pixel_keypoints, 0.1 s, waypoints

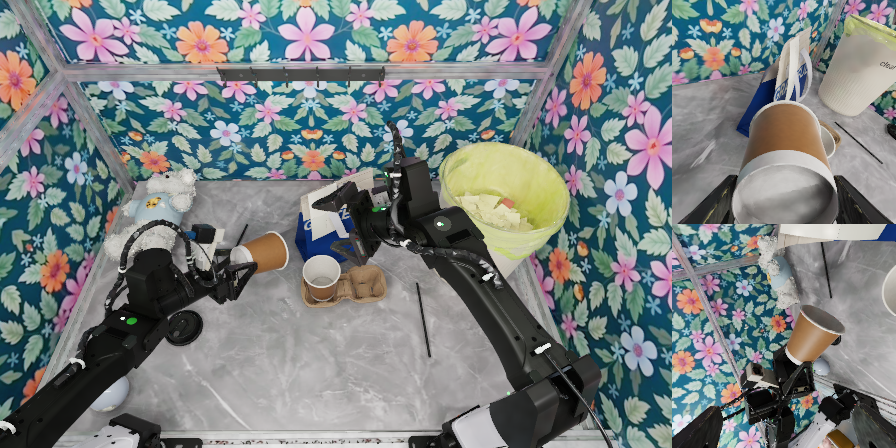R -15 3 707, -82 4 56, 35 82 46, 90. L -191 75 781, 67 -36 65, 75 33 -58, 65. Camera 895, 0 -62 -78

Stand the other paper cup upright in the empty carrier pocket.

R550498501480464498503539503 L365593481427543461402521458
